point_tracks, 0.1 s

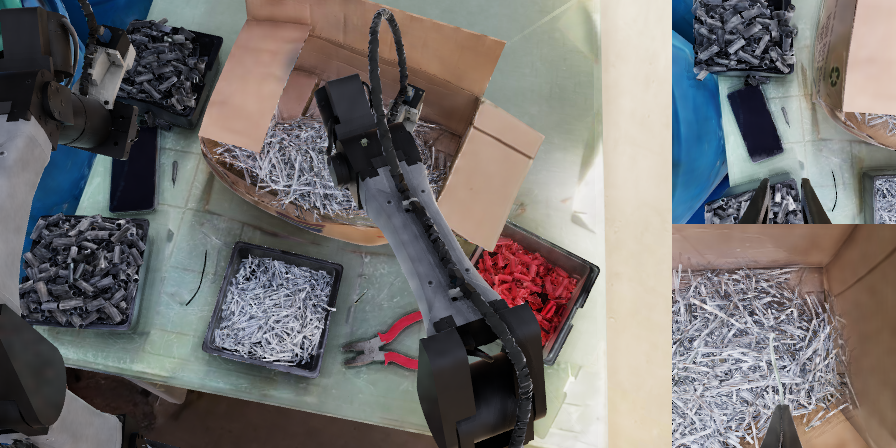R 71 -73 863, 23 -6 97, 89 42 -19, 1. L -276 -122 802, 13 -6 99, 96 25 -11, 24. Camera 896, 0 -39 -92
0: (371.7, 169.6, 0.746)
1: (380.1, 168.8, 0.865)
2: (393.9, 174.9, 0.861)
10: (73.2, 119.9, 0.683)
11: (139.4, 134.1, 0.800)
12: (108.2, 126.2, 0.804)

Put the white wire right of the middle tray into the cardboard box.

0: (368.8, 150.2, 0.759)
1: (369.8, 148.6, 0.878)
2: (383.3, 152.5, 0.876)
10: (73.3, 119.9, 0.683)
11: (139.5, 134.1, 0.800)
12: (108.2, 126.2, 0.805)
